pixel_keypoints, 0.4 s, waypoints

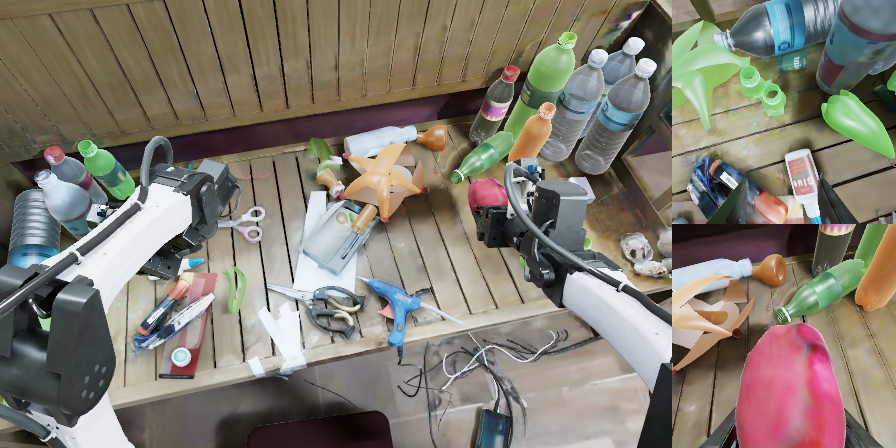R 282 -23 803, -13 -37 92, 99 -3 13, 56. L -324 56 753, -69 30 65, 9 -86 50, 47. Camera 797, 0 -49 -87

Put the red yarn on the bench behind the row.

R677511573650472575687485550 L319540573282546540274593544
